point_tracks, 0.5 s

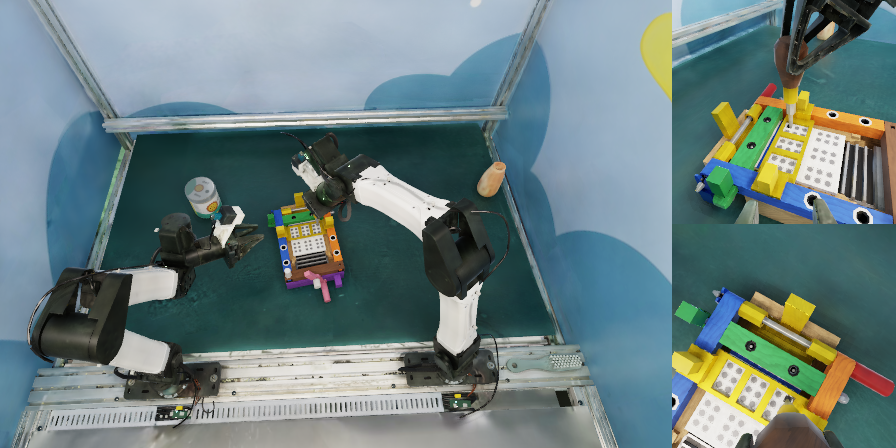R -46 -52 976, -34 16 93, 73 -58 37, 33. L -188 20 946, 82 -31 48, 53 71 -46, 27. Camera 946, 0 -54 -84
0: (333.4, 190.9, 0.865)
1: (308.6, 208.6, 0.967)
2: (325.1, 196.4, 0.986)
10: (206.2, 249.8, 0.888)
11: (260.5, 240.0, 0.935)
12: (251.6, 225.5, 0.956)

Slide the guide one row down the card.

0: (334.0, 191.7, 0.868)
1: (310.5, 207.3, 0.971)
2: (323.6, 197.8, 0.987)
10: (206.3, 249.8, 0.888)
11: (260.5, 239.9, 0.935)
12: (251.6, 225.4, 0.956)
